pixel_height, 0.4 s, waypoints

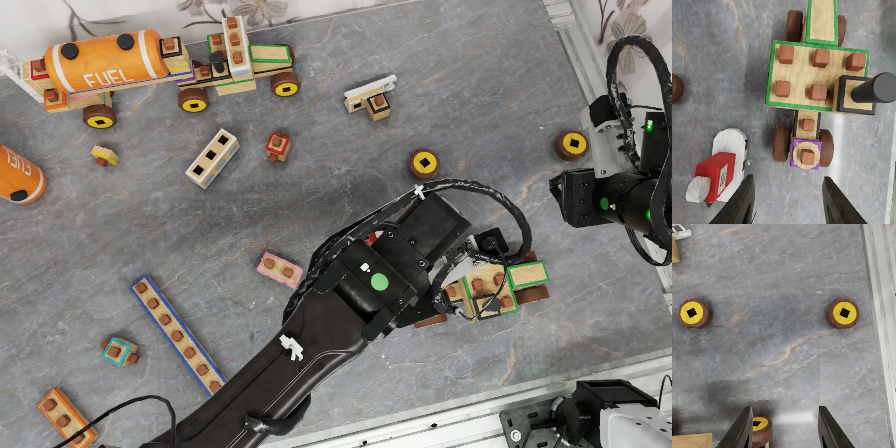R 320 604 223, -7 87 50, 99 0 15, 47. L 119 627 97, 43 89 12, 31 -2 -95, 50. Camera 759, 0 96 27, 100 0 0

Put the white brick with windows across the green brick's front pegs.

R574183155500500500501 L323226121505469496501
